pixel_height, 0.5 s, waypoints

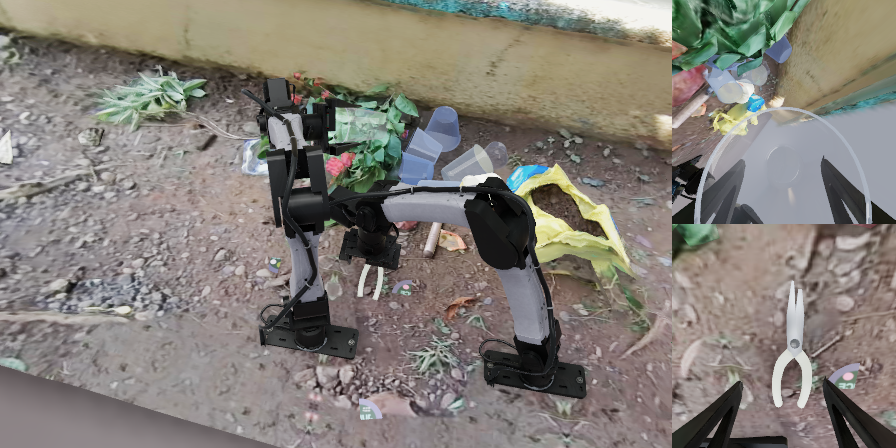R 76 1047 760, 2 98 18, 98 2 -21, 80. L 44 836 982, 92 20 32, -2 -82 57, 76. Camera 1094, 0 77 64, 100 0 0

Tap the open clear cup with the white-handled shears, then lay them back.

R373273020498500496489 L356125258500500500498
